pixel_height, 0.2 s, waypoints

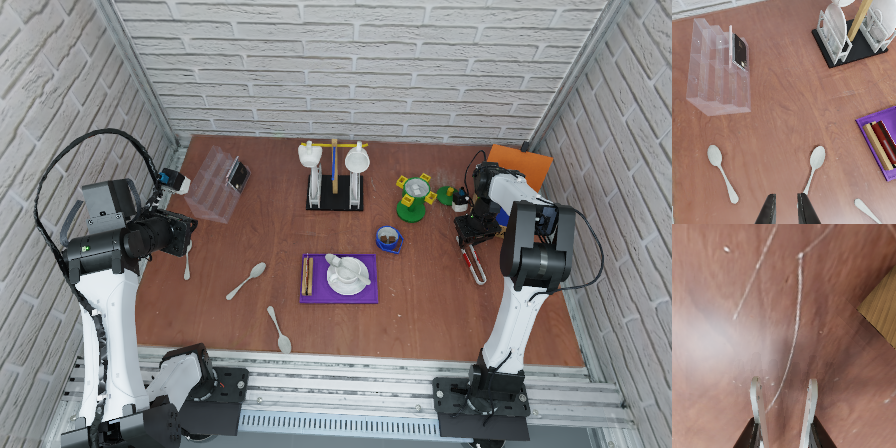R 347 899 513, -3 100 -7, 97 5 23, 29. L -299 644 414, 23 70 67, 94 1 -33, 14. Camera 932, -1 84 54, 100 1 0

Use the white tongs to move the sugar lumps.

R466248021497500500499 L189224289500500500501
